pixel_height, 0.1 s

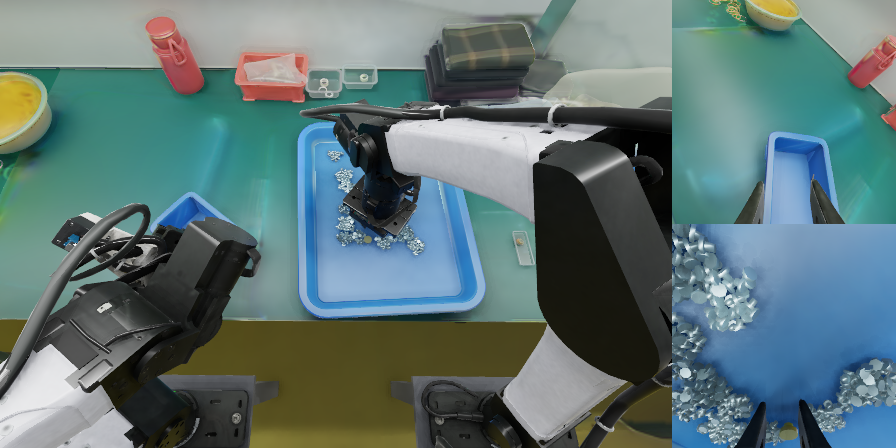R 67 542 238, 0 100 -2, 81 -1 -59, 21. L -249 428 166, -57 48 66, 58 -33 74, 31. Camera 557, 0 91 41, 100 0 0

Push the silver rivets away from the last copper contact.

R374229016500500501499 L156241129500500500501
